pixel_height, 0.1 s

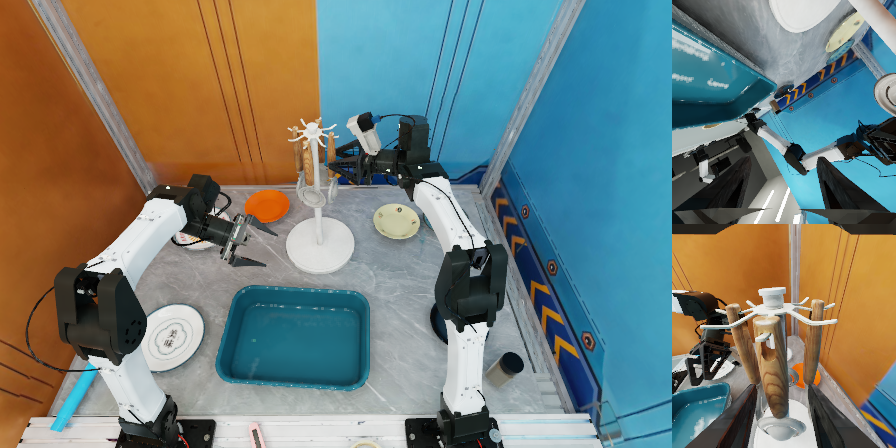R 2 523 633, -96 12 24, 24 5 97, 52. L -154 635 456, 88 46 -9, 35 -52 78, 69. Camera 868, 0 77 64, 100 0 0

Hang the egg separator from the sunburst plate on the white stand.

R354158359504499500517 L267249233500500500501
